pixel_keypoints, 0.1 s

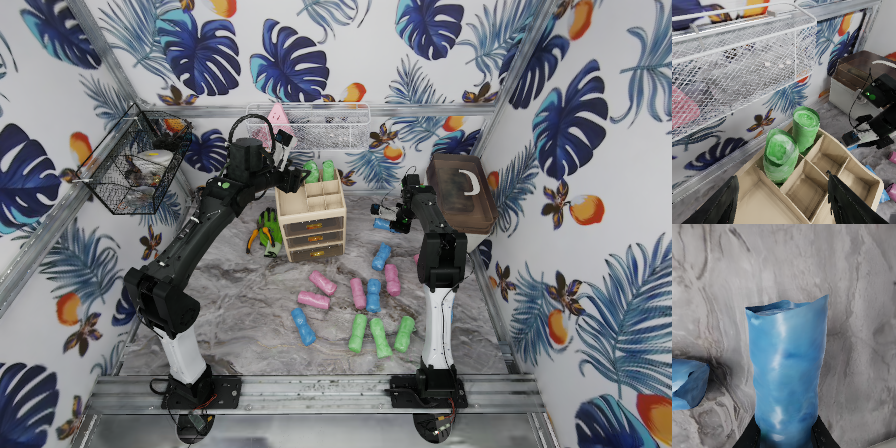R 215 12 1047, -19 40 90, 29 -85 44, 26. L -108 -157 791, 57 -34 75, 79 49 -37, 67. Camera 886, 0 -62 -78

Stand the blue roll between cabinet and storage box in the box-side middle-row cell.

R576482444556502454557495443 L429441485475437482450416489
